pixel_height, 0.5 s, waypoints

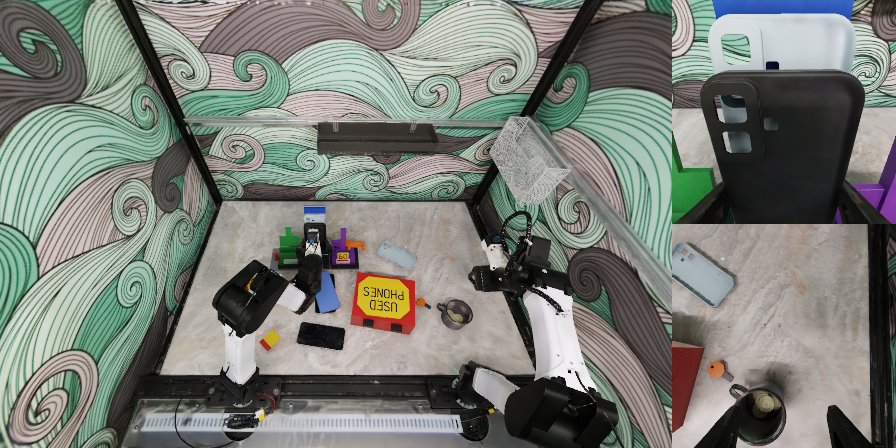R 427 702 385, -3 85 52, 100 0 5, 60. L -65 768 554, 1 13 99, 100 -1 -1, 74. Camera 894, 1 77 64, 100 -1 0

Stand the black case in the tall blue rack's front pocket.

R482277191500500500501 L315241129503500499459
